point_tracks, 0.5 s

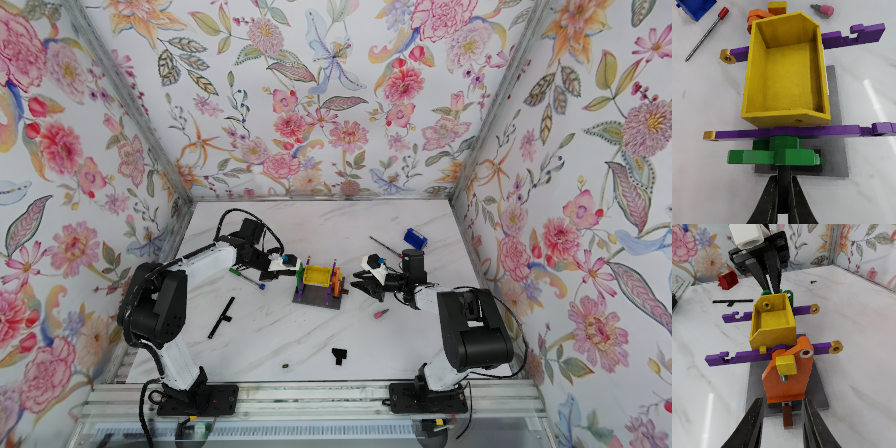R 63 172 873, -93 -1 38, 27 -71 65, 29. L -142 155 908, 72 40 57, -15 89 -44, 9. Camera 901, 0 -64 -77
0: (395.6, 283.2, 0.828)
1: (354.7, 286.6, 0.857)
2: (358.2, 273.4, 0.889)
10: (258.9, 260.2, 0.839)
11: (290.5, 276.8, 0.901)
12: (292.5, 268.2, 0.914)

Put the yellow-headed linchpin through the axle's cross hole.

0: (397.1, 279.8, 0.817)
1: (355.3, 282.7, 0.845)
2: (358.8, 268.8, 0.875)
10: (257.7, 265.8, 0.835)
11: (291.2, 275.4, 0.907)
12: (292.4, 269.1, 0.911)
